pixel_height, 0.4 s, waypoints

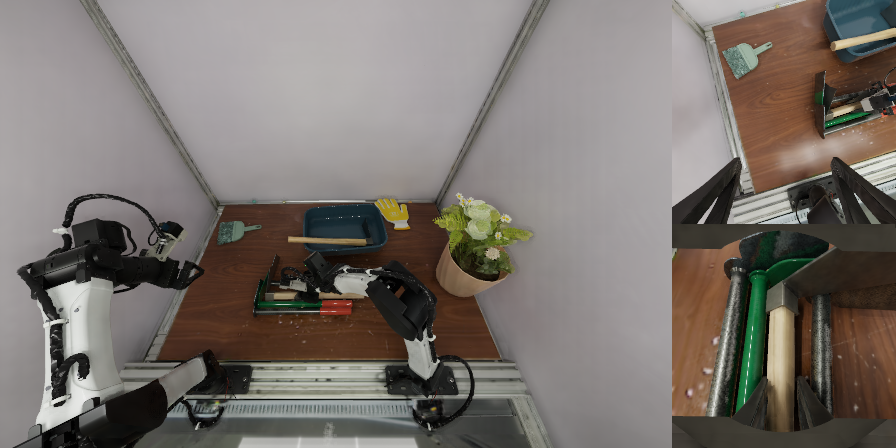R -152 774 309, -68 73 -1, -1 0 100, 31. L -418 520 283, 15 85 50, 96 0 -28, 94. Camera 798, -1 77 64, 100 1 0

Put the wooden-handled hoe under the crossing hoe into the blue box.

R299295017500502498496 L185268278500500500500
